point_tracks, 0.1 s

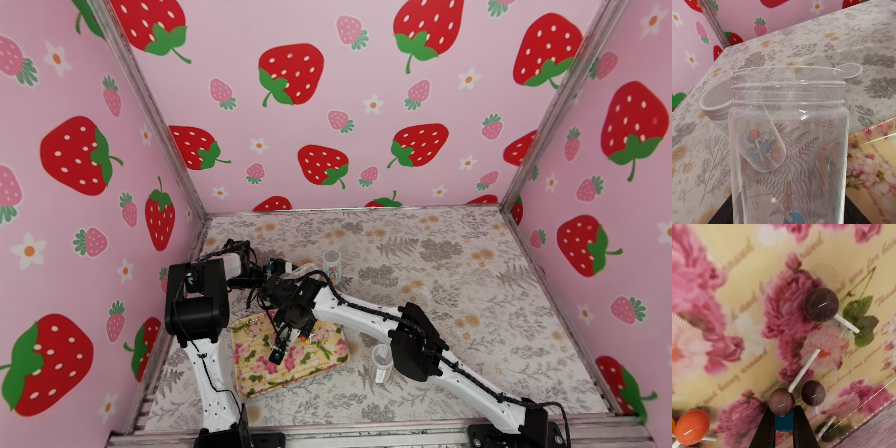R -126 290 884, -25 53 81, -90 -44 1, 13. L -107 159 909, 95 7 29, 7 90 -43, 54. Camera 866, -2 -68 -74
0: (297.7, 314.4, 0.787)
1: (296.5, 329.9, 0.884)
2: (285.9, 324.6, 0.884)
10: (256.3, 278.3, 0.874)
11: (299.2, 291.7, 0.894)
12: (298.8, 266.8, 0.925)

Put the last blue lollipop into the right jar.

0: (303.5, 308.2, 0.755)
1: (299.1, 323.5, 0.853)
2: (290.9, 319.2, 0.852)
10: (256.3, 278.3, 0.874)
11: (299.1, 284.8, 0.902)
12: (298.9, 273.4, 0.917)
